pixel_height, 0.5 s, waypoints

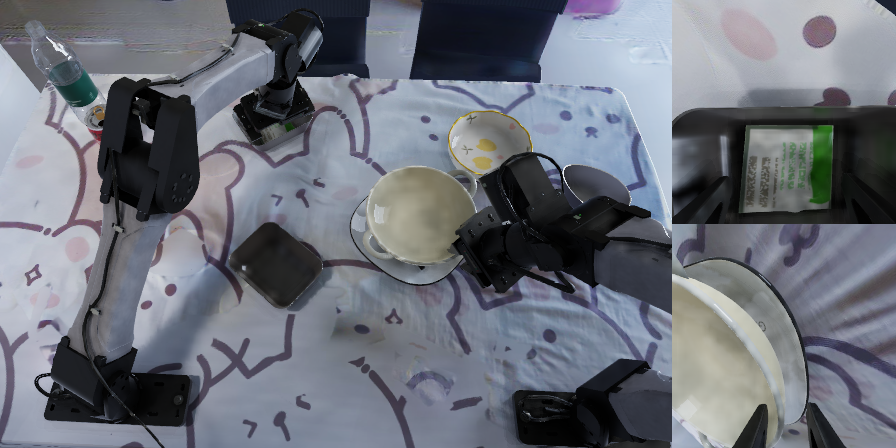R 174 657 286, -30 91 30, 56 42 -72, 30. L -135 705 584, -19 94 28, 85 1 53, 82. Camera 737, -2 89 46, 100 2 0

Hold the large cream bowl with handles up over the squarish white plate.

R456255065498501500496 L267097117508502493499
